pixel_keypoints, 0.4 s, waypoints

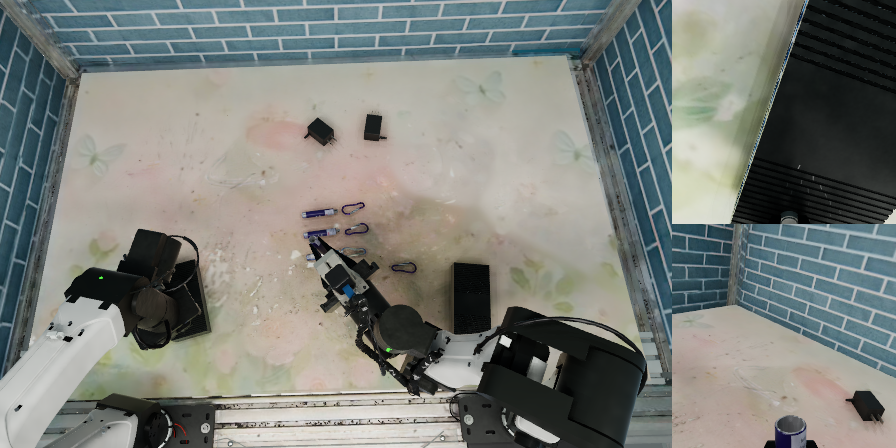R -26 35 695, -62 -75 24, 77 -64 0, 12. L -270 170 781, 1 34 94, 81 -55 19, 7. Camera 828, -2 -34 -94

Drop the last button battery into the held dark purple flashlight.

R532626500478540500488528500 L312560286360587316349600319
